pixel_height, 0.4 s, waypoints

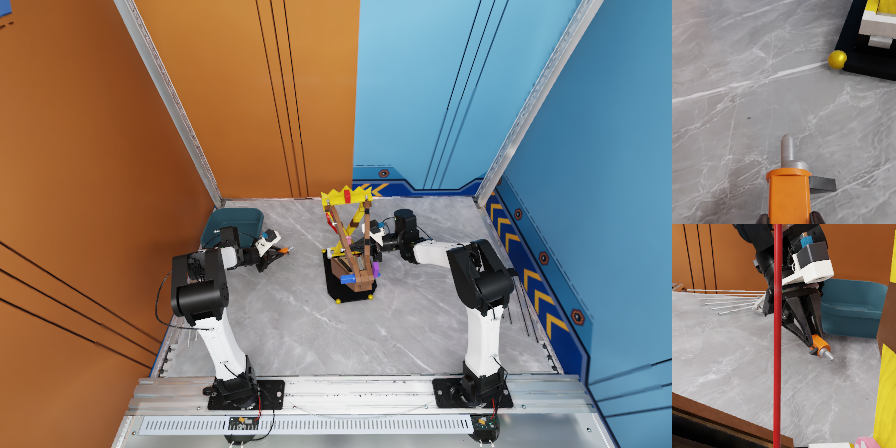R 42 736 519, -99 14 -5, -6 -5 100, 1. L -215 821 560, 73 50 46, 49 9 -87, 18. Camera 876, -1 76 64, 100 1 0

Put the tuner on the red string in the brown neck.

R352247141500500500499 L282241121538510519482
